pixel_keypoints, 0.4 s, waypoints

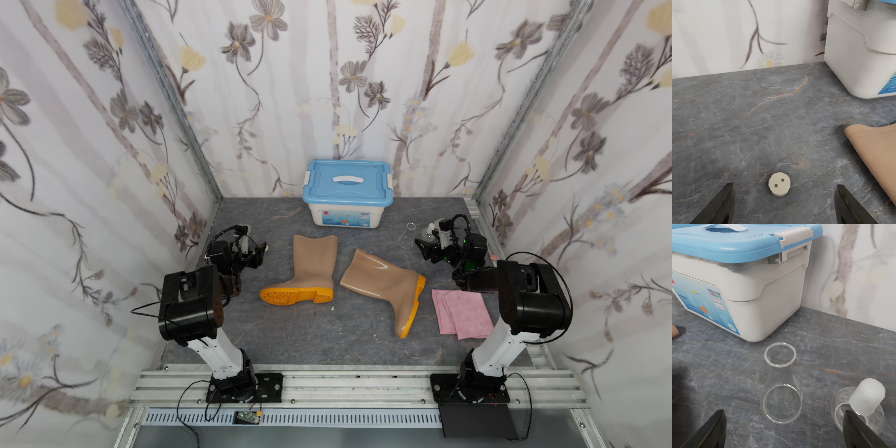R 316 47 952, -47 -46 75, 87 -37 32, 75. L -284 70 961, 25 -47 85, 97 18 -18, 64. Camera 882, -1 -64 -77

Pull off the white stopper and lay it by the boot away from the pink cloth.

R618549496578531493601513498 L400560493430534495408527494
